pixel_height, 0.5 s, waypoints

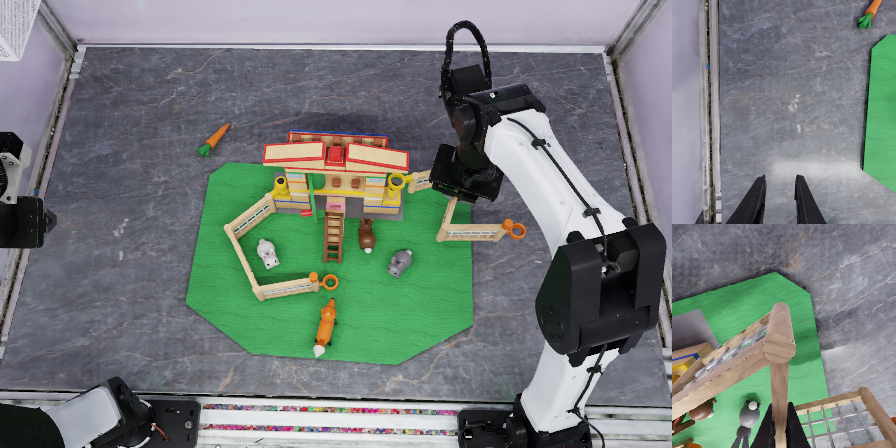R 182 760 359, -1 100 3, 94 2 -34, 8. L -436 666 280, 2 91 41, 100 -1 -2, 21. Camera 863, -2 93 38, 100 2 0

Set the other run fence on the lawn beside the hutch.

R451198093500499500492 L041220197500501500501
